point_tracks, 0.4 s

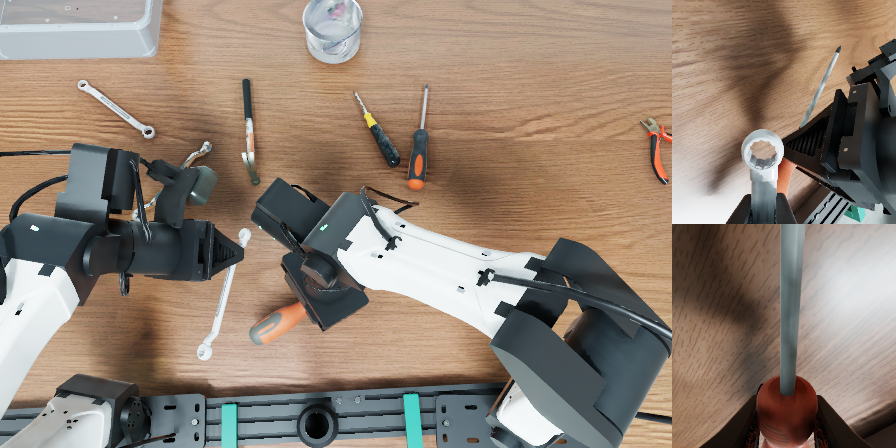R -29 103 798, -19 41 89, 54 80 -26, 26. L -126 36 730, 69 9 72, 72 -1 -69, 10. Camera 841, -2 -34 -94
0: (330.4, 270.2, 0.691)
1: (304.6, 287.0, 0.804)
2: (323.1, 316.0, 0.792)
10: (141.1, 247.9, 0.644)
11: (239.9, 253.9, 0.719)
12: (225.0, 253.3, 0.740)

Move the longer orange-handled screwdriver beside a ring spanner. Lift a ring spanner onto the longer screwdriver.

0: (333.7, 280.5, 0.713)
1: (316.4, 304.9, 0.823)
2: (323.9, 317.3, 0.817)
10: (130.9, 249.5, 0.639)
11: (229.7, 247.8, 0.718)
12: (220.0, 250.5, 0.731)
